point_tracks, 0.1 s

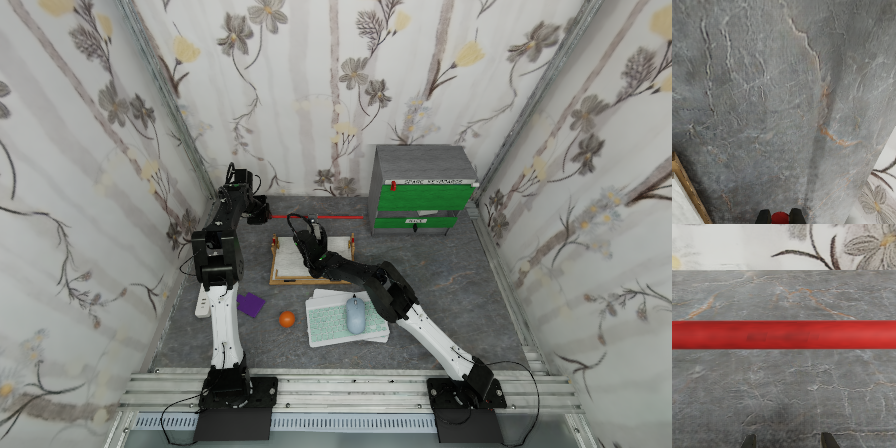R -83 26 1057, -3 -52 85, 100 0 3, 28. L -254 -30 1032, 24 24 94, -1 -97 25, 10. Camera 878, 2 -63 -78
0: (313.0, 249.4, 0.954)
1: (308.2, 230.9, 1.056)
2: (320.6, 230.8, 1.058)
10: (251.7, 206.7, 0.919)
11: (268.8, 212.4, 1.036)
12: (268.5, 219.9, 1.028)

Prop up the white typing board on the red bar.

0: (312.8, 249.5, 0.954)
1: (308.6, 231.0, 1.056)
2: (319.7, 230.9, 1.057)
10: (250.9, 206.9, 0.920)
11: (267.9, 213.7, 1.035)
12: (267.7, 218.8, 1.030)
